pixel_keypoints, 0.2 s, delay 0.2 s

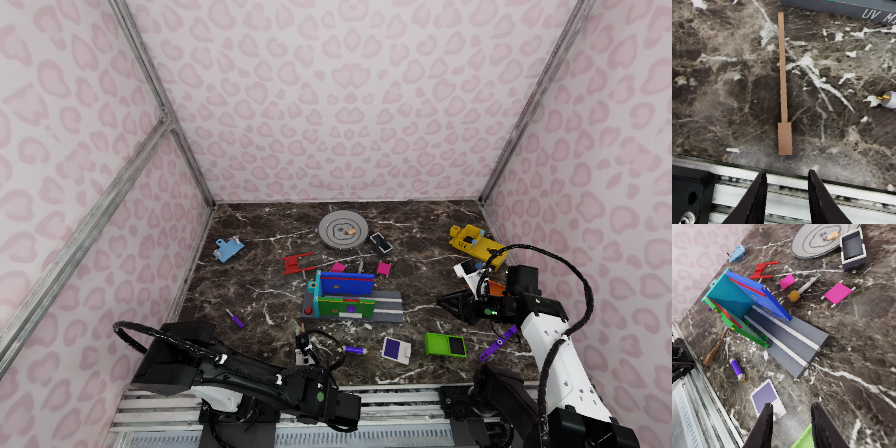R 285 203 765, -72 4 69, 68 -13 72, 24. L -68 391 744, -9 20 98, 98 -16 12, 31. Camera 874, 0 -66 -75

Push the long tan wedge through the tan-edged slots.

R657625500605618504609611496 L476746541487719533469725536
